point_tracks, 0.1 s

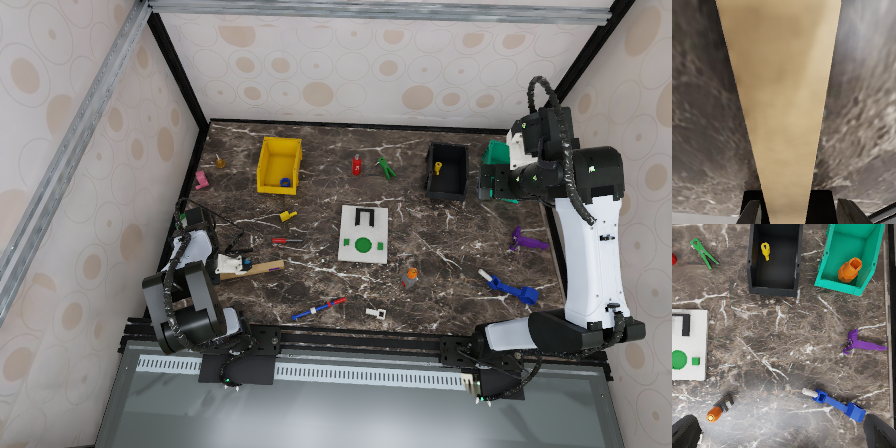R 342 -76 743, 4 -1 100, 100 4 -4, 94. L -353 147 988, -29 50 82, 21 86 -46, 44. Camera 978, 0 -47 -89
0: (532.7, 180.2, 0.623)
1: (475.1, 185.6, 0.745)
2: (532.0, 187.8, 0.741)
10: (205.9, 259.5, 0.890)
11: (206.6, 289.3, 0.973)
12: (205.5, 267.3, 1.003)

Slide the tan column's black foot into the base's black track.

0: (532.7, 180.3, 0.623)
1: (475.1, 185.8, 0.745)
2: (532.0, 187.9, 0.741)
10: (206.7, 260.6, 0.899)
11: (206.9, 290.2, 0.981)
12: (205.9, 268.4, 1.011)
